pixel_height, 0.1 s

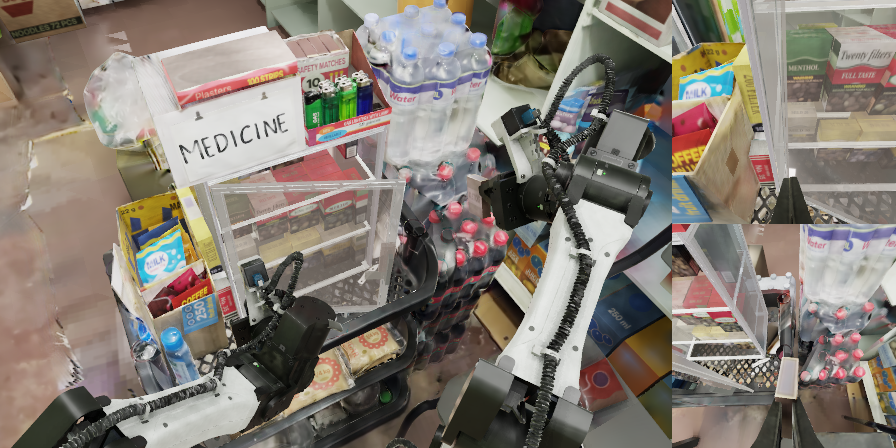R 223 528 502, -38 60 70, 90 7 43, 8. L -126 697 434, -42 27 87, 90 2 43, 0. Camera 855, 1 77 64, 100 -1 0

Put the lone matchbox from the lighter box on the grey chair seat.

R497215294493506492496 L251292158500500500500
